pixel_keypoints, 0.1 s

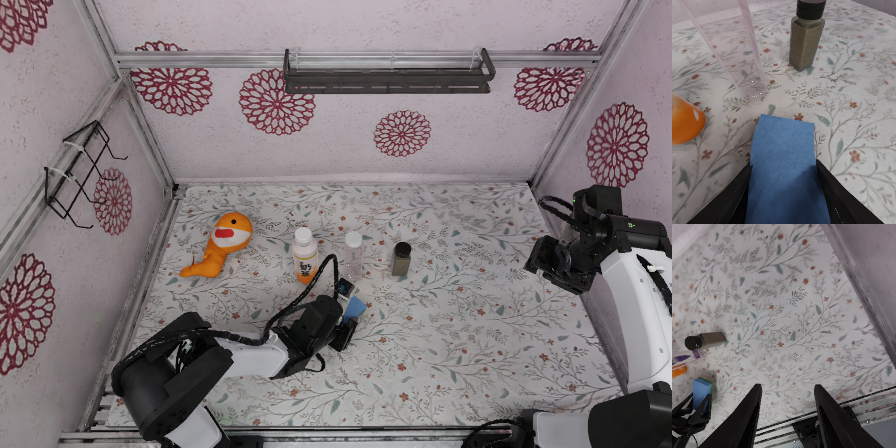R 409 96 759, 2 32 95, 87 47 -17, 52. L 18 213 899, 44 -11 89, 82 44 -36, 55. Camera 878, 0 -64 -77

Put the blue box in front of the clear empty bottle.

R740551500687558501723586499 L489663505525643506501622502
